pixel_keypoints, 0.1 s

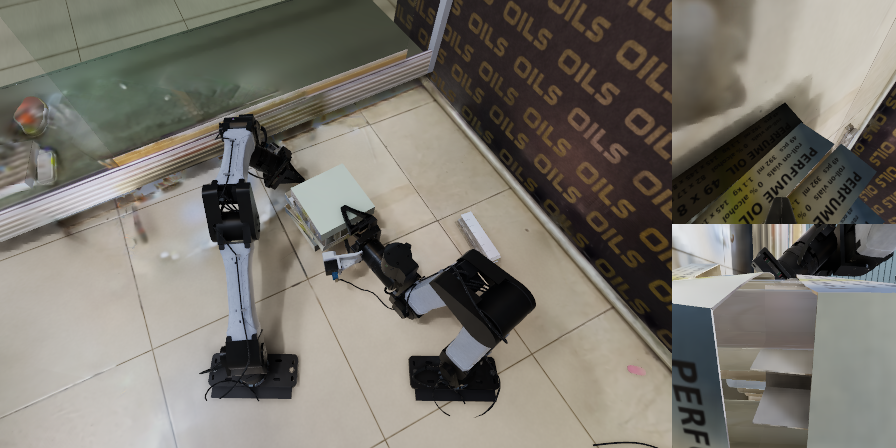R 23 -7 892, -59 -70 41, -1 -50 -87, 94. L -96 -123 1029, 74 34 58, 62 -68 -40, 0. Camera 927, 1 -48 -88

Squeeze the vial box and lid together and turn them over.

R547560492514522497515485490 L430405488470427486463438490
